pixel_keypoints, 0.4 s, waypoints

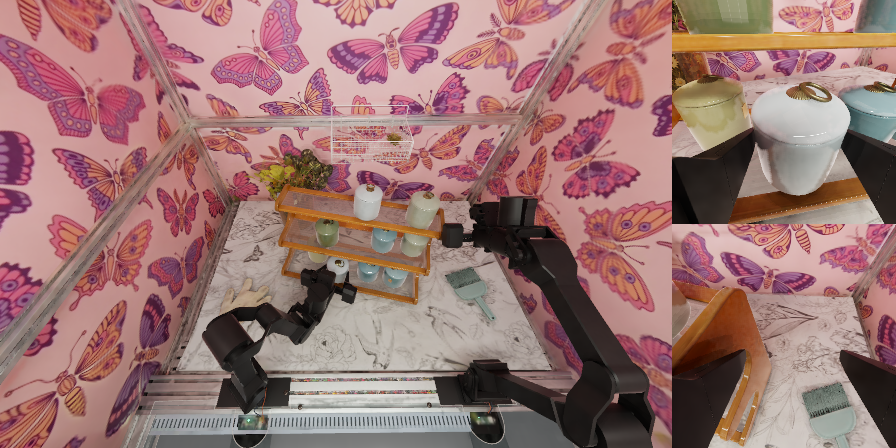R 365 15 657, -4 -17 98, 100 -4 3, 86. L 0 160 793, 37 -55 75, 93 29 -24, 71. Camera 800, -1 -63 -77

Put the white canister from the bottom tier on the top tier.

R657523500609509500645507500 L482621464507584470486572466
